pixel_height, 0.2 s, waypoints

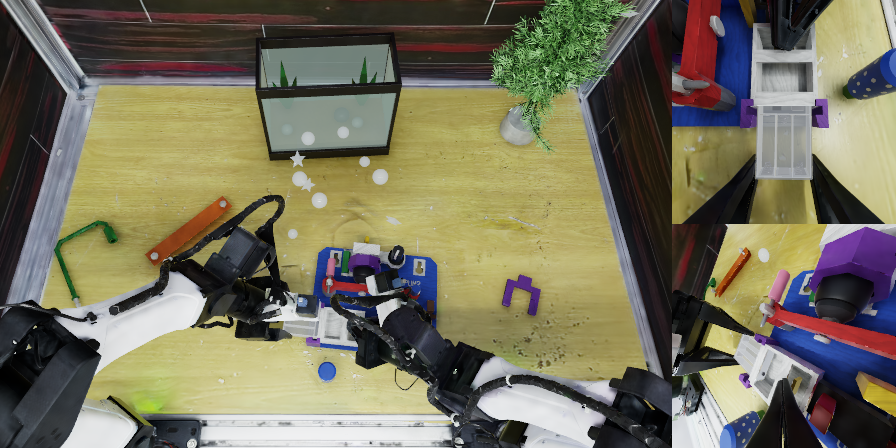R 39 812 179, -63 64 44, 78 55 32, 0. L -77 833 194, 53 84 -6, -11 0 -99, 48. Camera 857, 1 91 42, 100 -1 0

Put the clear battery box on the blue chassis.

R362336023493500490500 L295321025499499499489
